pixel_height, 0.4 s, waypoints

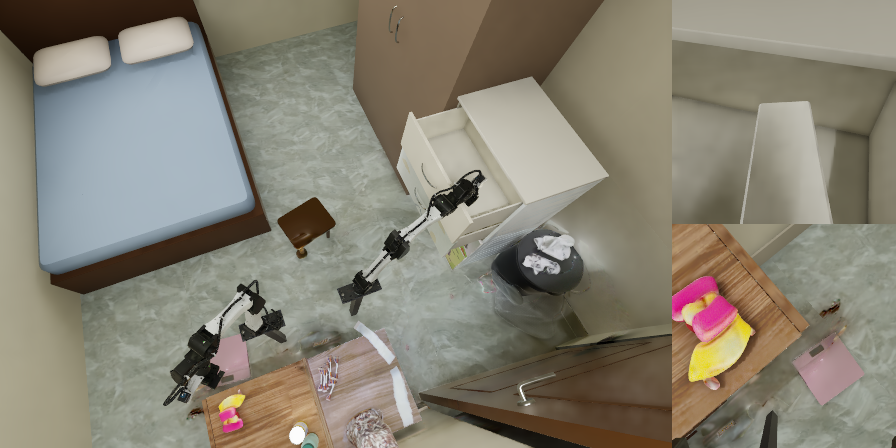R -484 1372 -29, -19 85 -49, -94 -2 33, 94. L 617 1330 753, 76 36 55, 59 0 -81, 16. Camera 1778, 0 92 40, 100 0 0

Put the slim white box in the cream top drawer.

R203382405500500500500 L475188446499499501495
